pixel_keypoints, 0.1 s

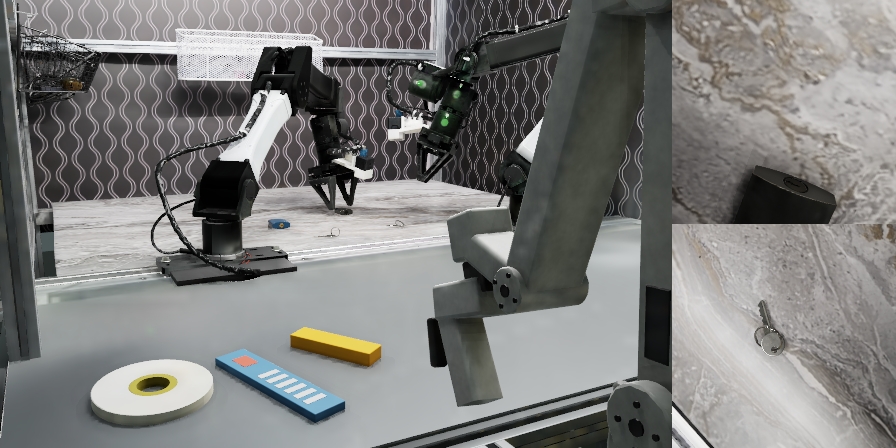R 180 -100 1273, -39 91 16, 34 -2 94, 37. L 9 -52 1415, 21 98 7, -68 20 -71, 59. Camera 271, 0 -98 -21

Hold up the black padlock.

R612345500585426503590428498 L493396502493478503514470500
